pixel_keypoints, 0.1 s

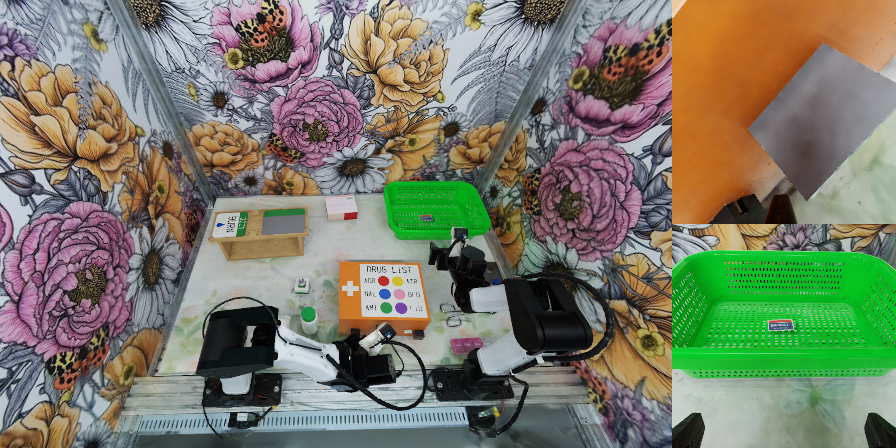R 368 72 942, 4 -52 85, 100 0 -4, 95. L 80 329 815, 27 -9 96, 65 75 -11, 0. Camera 881, 0 -65 -76

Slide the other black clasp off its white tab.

R622568500 L513705497524674497520666497
